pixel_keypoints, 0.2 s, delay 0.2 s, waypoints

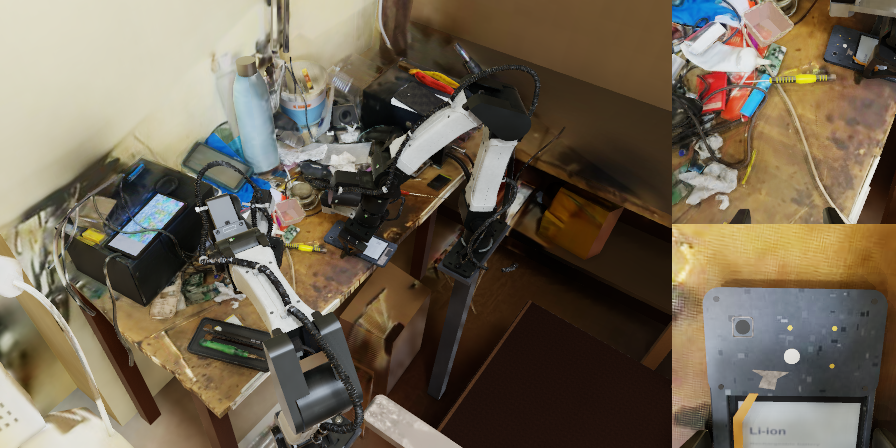R 50 35 1361, -21 56 80, 49 -65 58, 80. L -134 51 1106, 15 -2 99, 98 14 -14, 35. Camera 1040, 0 -68 -74

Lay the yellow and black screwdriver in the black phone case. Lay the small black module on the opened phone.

R544446462514507475545466468 L411547500442543501418537500
